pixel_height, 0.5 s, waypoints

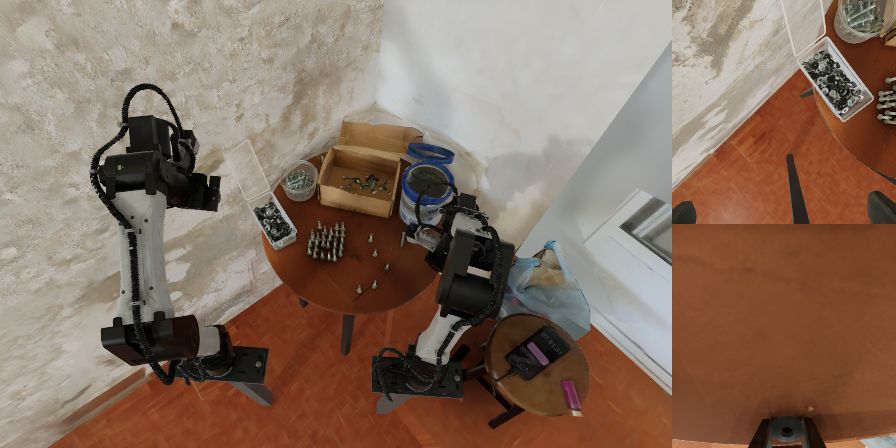R 278 986 437, -5 100 4, 63 0 78, 17. L -286 692 459, 3 90 44, 100 1 -8, 94. Camera 999, 1 87 49, 100 -1 0

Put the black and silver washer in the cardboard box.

R430257051501509502496
